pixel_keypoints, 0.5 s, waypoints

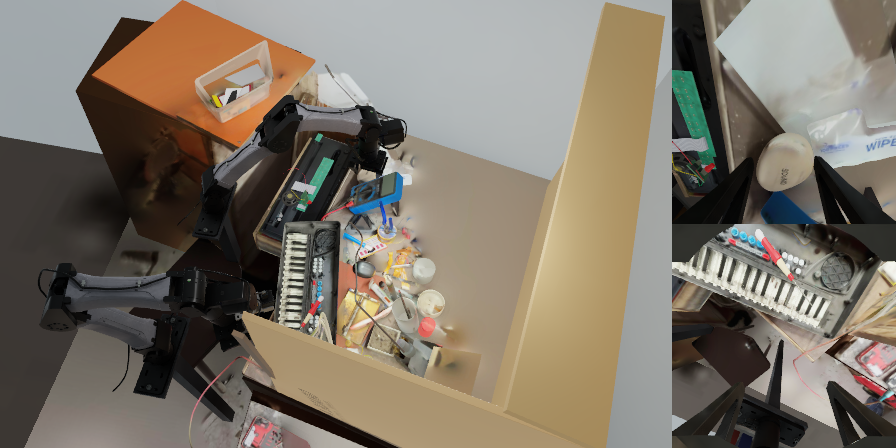R -228 239 1160, 23 43 87, 34 81 -48, 92. L 100 -164 1542, 4 46 89, 95 26 -18, 65. Camera 1355, 0 -52 -86

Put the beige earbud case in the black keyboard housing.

R383629500399616502412683498 L532391503546430502518419504
